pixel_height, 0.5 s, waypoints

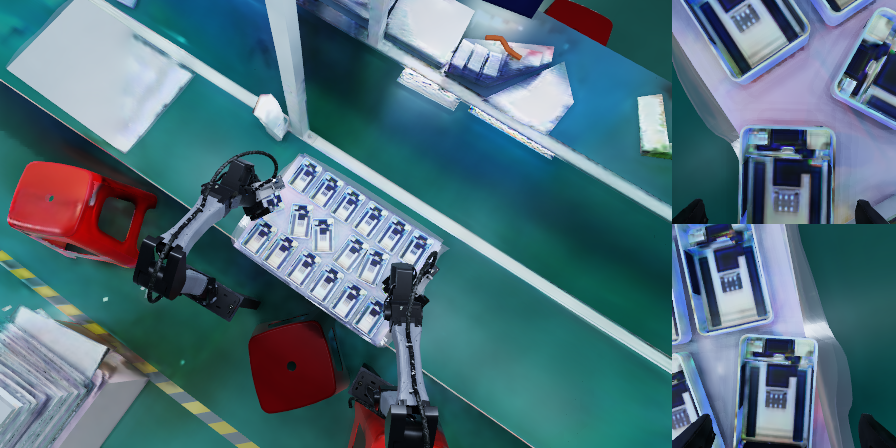R 211 1234 101, 28 90 33, 69 5 -72, 82. L -210 1259 370, 39 90 21, 37 6 -93, 83. Camera 1317, 0 97 22, 100 0 0

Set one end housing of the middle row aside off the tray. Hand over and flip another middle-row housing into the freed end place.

R404283058503506498499 L268199047502503496499
